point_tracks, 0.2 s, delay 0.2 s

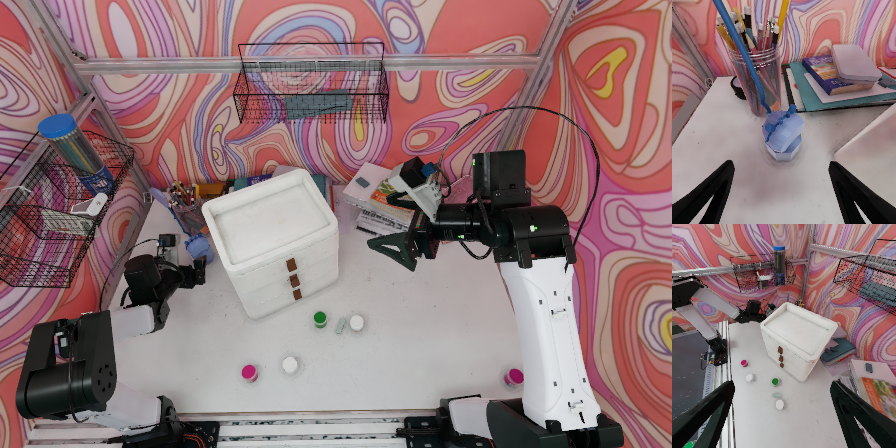R 82 -5 582, -85 -1 53, 38 -72 59, 97. L -405 93 942, 7 -44 90, 100 5 -6, 97. Camera 884, -1 -62 -78
0: (459.5, 221.8, 0.519)
1: (374.2, 247.6, 0.548)
2: (394.9, 197.4, 0.617)
10: (163.4, 284.9, 0.835)
11: (207.5, 259.7, 0.939)
12: (165.3, 257.4, 0.946)

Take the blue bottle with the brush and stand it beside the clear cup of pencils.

0: (459.5, 221.8, 0.519)
1: (374.1, 247.6, 0.548)
2: (394.9, 197.5, 0.617)
10: (162.5, 288.8, 0.832)
11: (207.7, 266.0, 0.939)
12: (165.7, 263.4, 0.947)
